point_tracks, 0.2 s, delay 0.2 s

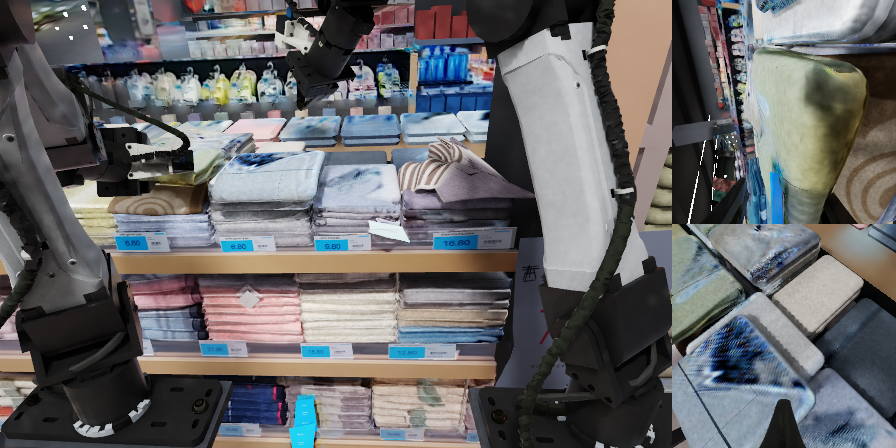R -57 -205 684, -43 45 78, 73 -34 60, 0. L -315 -97 675, 9 -7 99, 3 100 7, 50. Camera 347, -5 -89 -45
0: (332.6, 47.7, 0.590)
1: (297.8, 104.3, 0.678)
2: (307.0, 102.4, 0.690)
10: (100.4, 160.3, 0.556)
11: (150.0, 187.4, 0.677)
12: (147.4, 145.3, 0.673)

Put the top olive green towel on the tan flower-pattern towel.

0: (332.6, 47.6, 0.590)
1: (297.8, 104.3, 0.678)
2: (307.0, 102.4, 0.690)
10: (95.7, 143.7, 0.543)
11: (143.0, 197.0, 0.651)
12: (146.3, 150.2, 0.669)
